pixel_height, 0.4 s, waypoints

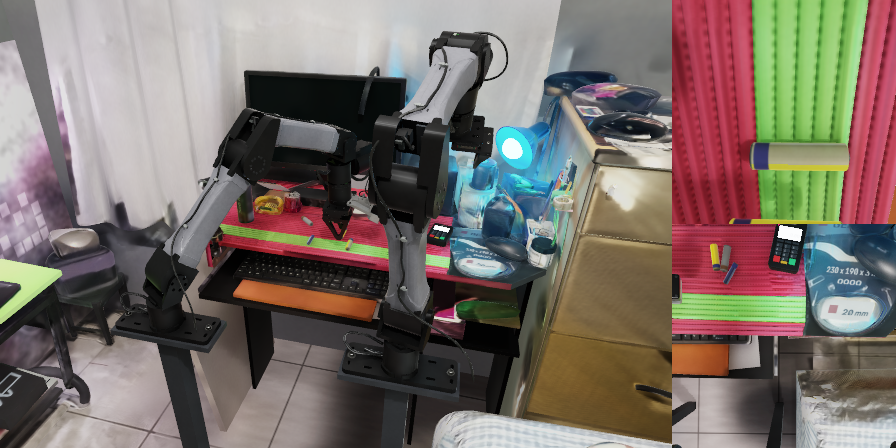R 224 353 873, 10 89 45, 97 1 -24, 92. L 15 621 1056, 4 100 4, -25 5 -97, 47. Camera 669, 0 50 87, 100 0 0

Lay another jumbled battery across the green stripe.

R450159316 L339240019495500506489
